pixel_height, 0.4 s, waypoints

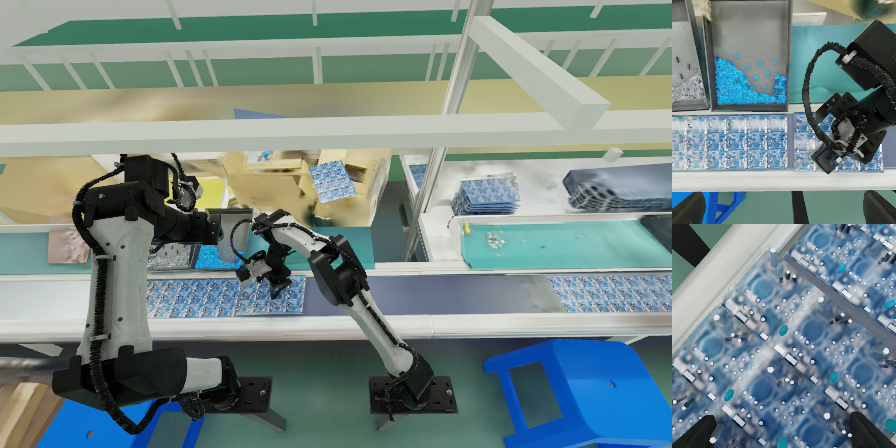R -231 769 409, -36 84 -41, -66 9 75, 79. L -330 499 403, 0 89 46, 100 1 -1, 94. Camera 793, -2 76 65, 100 2 0

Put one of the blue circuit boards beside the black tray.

R267290025495500500490
